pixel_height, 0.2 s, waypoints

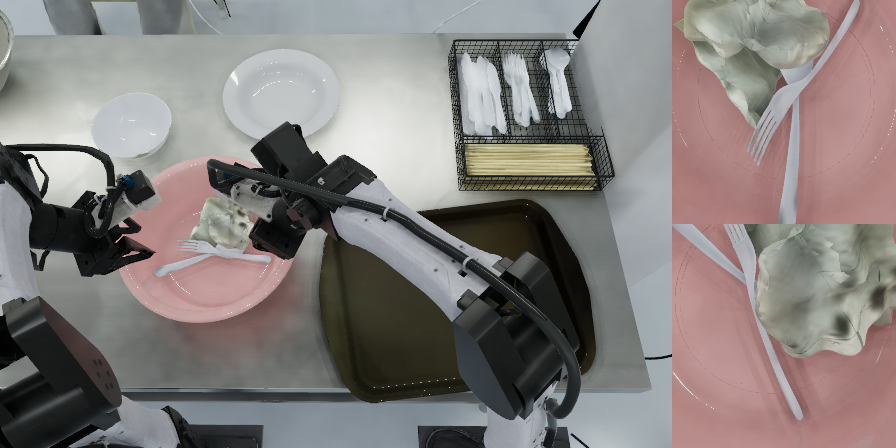R -114 716 334, -50 85 15, 38 6 92, 42. L -295 693 310, 48 85 24, 50 -4 -87, 43. Camera 846, -1 90 44, 100 1 0

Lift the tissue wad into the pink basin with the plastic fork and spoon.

R272216181507504505501 L118238179501495503501
